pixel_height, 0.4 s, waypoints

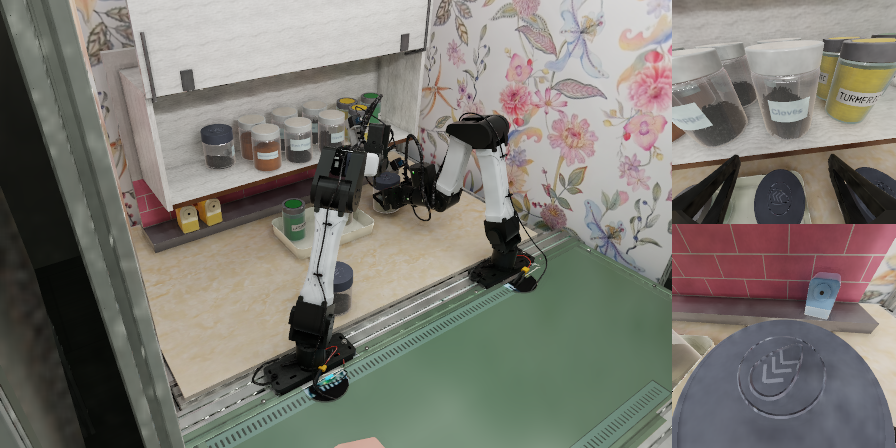R 163 810 1435, -60 32 73, 77 0 63, 84. L 25 638 1363, -47 24 85, 88 5 47, 91. Camera 866, 0 54 84, 100 0 0

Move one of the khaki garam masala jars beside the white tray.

R391186091505516505481 L344169202493524491501
